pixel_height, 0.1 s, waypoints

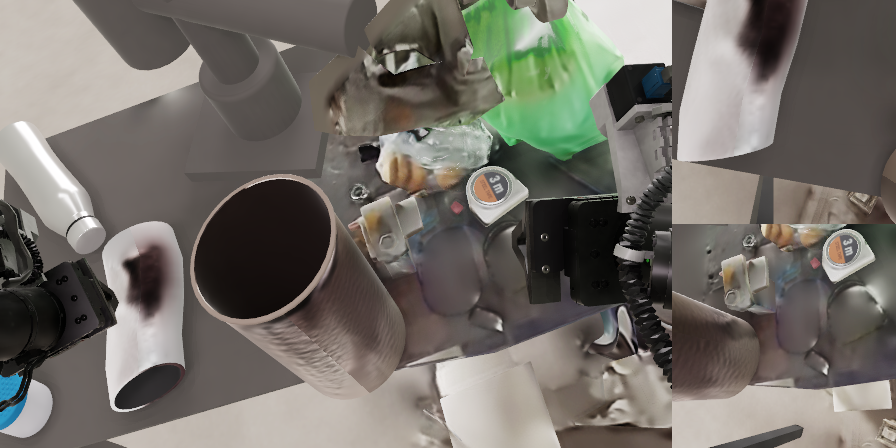R 31 515 247, -41 74 53, 91 40 15, 94. L -444 577 263, -15 89 42, 92 -3 38, 57. Camera 846, -26 84 47, 95 30 0

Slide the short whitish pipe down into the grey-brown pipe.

R557236376519496507500 L096352224491509493490
